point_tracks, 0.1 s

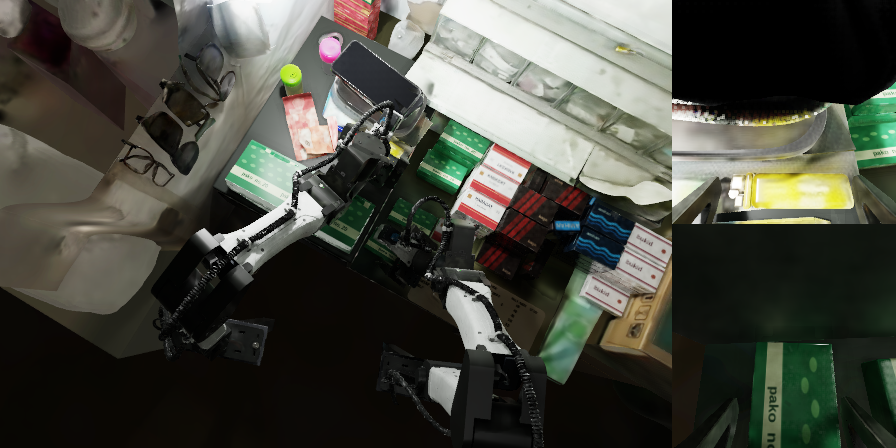R 115 56 937, -61 -21 77, 52 -84 18, 72. L 95 -163 873, 48 -55 69, 81 57 -11, 93. Camera 951, 0 -19 -98
0: (431.8, 265.4, 0.845)
1: (378.2, 267.8, 0.929)
2: (399.3, 231.7, 0.945)
10: (356.5, 170.9, 0.791)
11: (406.3, 158.8, 0.867)
12: (360.0, 128.1, 0.879)

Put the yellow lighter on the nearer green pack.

0: (432.0, 265.1, 0.845)
1: (378.8, 267.0, 0.930)
2: (400.6, 231.3, 0.946)
10: (357.3, 169.9, 0.789)
11: (407.4, 159.1, 0.865)
12: (361.3, 127.4, 0.878)
